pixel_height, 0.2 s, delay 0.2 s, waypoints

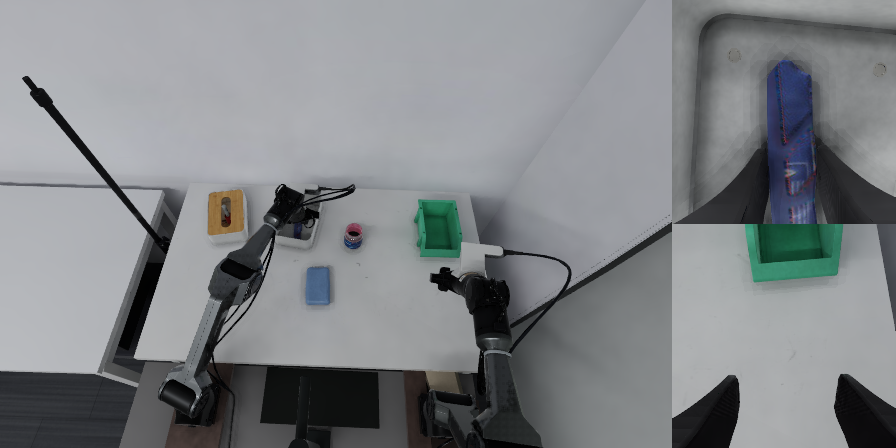R 302 799 351, 8 85 52, 99 -1 -14, 51. L -108 990 637, 2 95 30, 100 0 -6, 26. Camera 1006, 1 85 53, 100 -2 0

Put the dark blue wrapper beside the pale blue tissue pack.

R455278207499500501499 L295217036502500504474
